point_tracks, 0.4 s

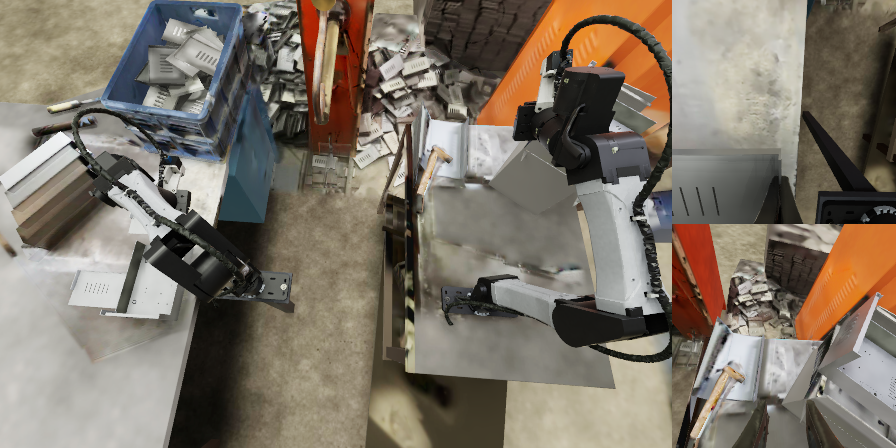R 402 -232 622, 22 -56 80, 97 2 -26, 29. L -393 -39 792, 1 12 99, 100 4 -2, 2. Camera 854, 0 -35 -94
0: (553.9, 128.3, 0.526)
1: (520.0, 111.0, 0.628)
2: (547.2, 109.0, 0.615)
10: (156.8, 199.8, 0.673)
11: (188.6, 209.2, 0.792)
12: (180.1, 208.9, 0.792)

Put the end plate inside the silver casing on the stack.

0: (543.8, 139.7, 0.526)
1: (503.7, 125.7, 0.633)
2: (528.9, 118.8, 0.621)
10: (179.1, 194.8, 0.656)
11: (208.6, 203.8, 0.775)
12: (201.1, 202.2, 0.776)
